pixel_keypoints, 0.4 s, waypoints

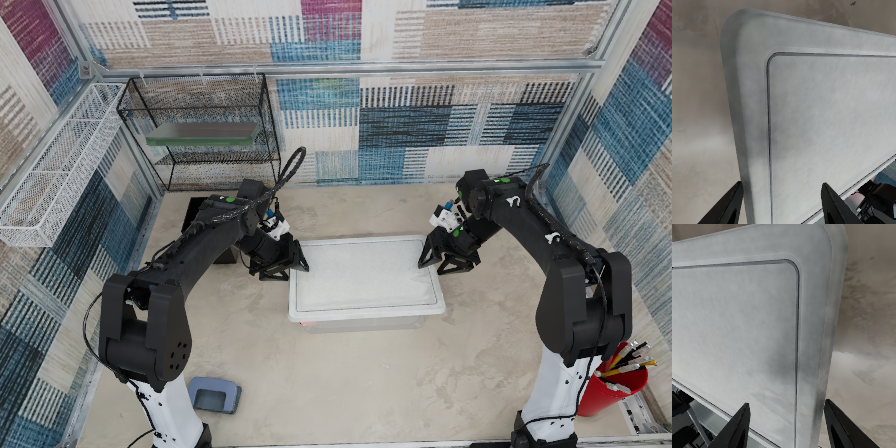R 207 93 863, -48 59 65, 88 30 38, 52. L -88 104 859, 53 51 68, 85 -38 -37, 53. Camera 872, -2 -63 -77

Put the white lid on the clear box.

R628516506576556500598568502 L427532506480561495452580503
